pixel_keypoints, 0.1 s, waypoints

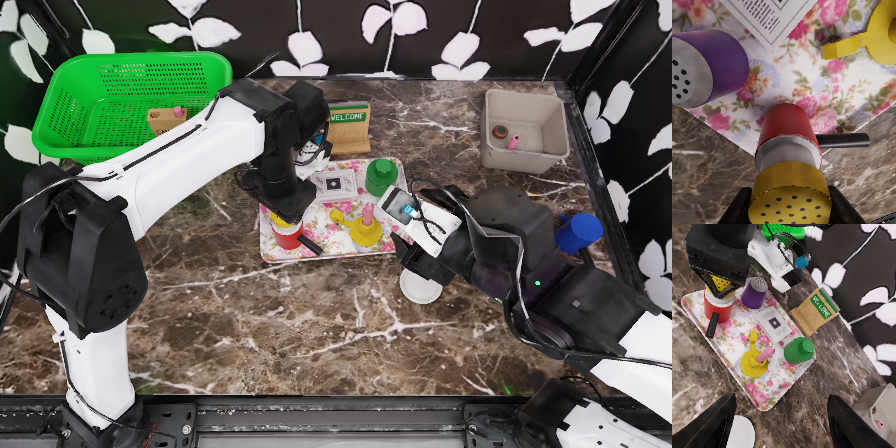R 107 -10 566, -44 -39 81, 56 -82 -9, 65. L -88 -22 699, -1 45 89, 78 56 -28, 49. Camera 719, 1 -45 -89

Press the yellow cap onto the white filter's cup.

R639549500558529500595450499 L440427515461498515437472510
